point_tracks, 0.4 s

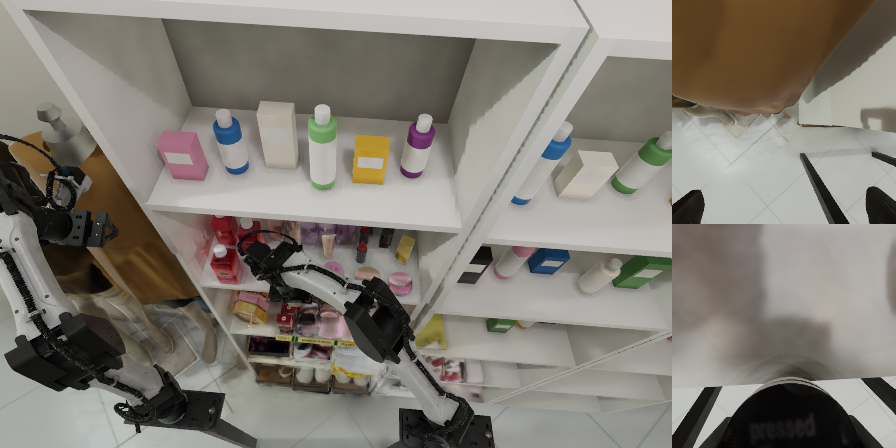R -105 191 989, 7 42 90, 99 4 -10, 61. L -508 13 770, 4 11 99, 100 7 -5, 94. Camera 1315, 2 -57 -82
0: (287.9, 283.0, 0.881)
1: (281.5, 294.6, 0.993)
2: (311.4, 296.5, 0.985)
10: (43.2, 223.7, 0.650)
11: (117.4, 232.4, 0.767)
12: (64.3, 228.4, 0.772)

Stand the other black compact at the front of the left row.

0: (287.7, 278.2, 0.875)
1: (278.5, 289.0, 0.987)
2: (307.8, 291.2, 0.984)
